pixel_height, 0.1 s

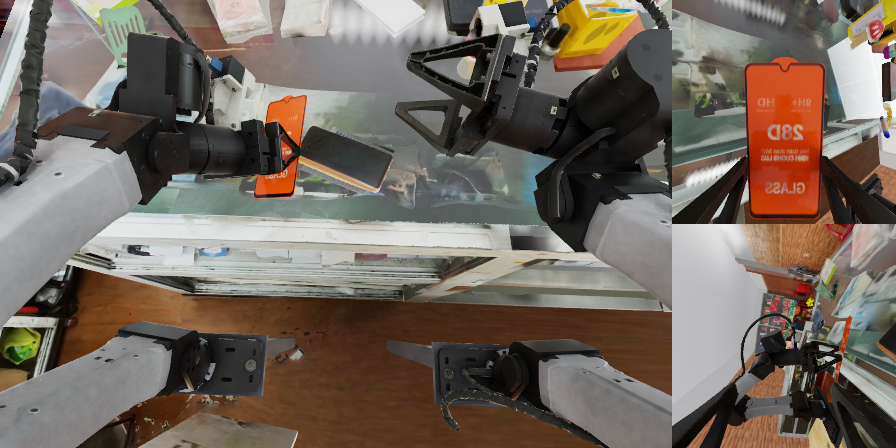R 78 301 240, -95 0 31, 6 98 18, 93. L -93 453 250, 48 79 39, 88 -46 -13, 73. Camera 556, 0 95 30, 100 0 0

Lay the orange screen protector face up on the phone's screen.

R416066282508507507501 L285132153508503477496
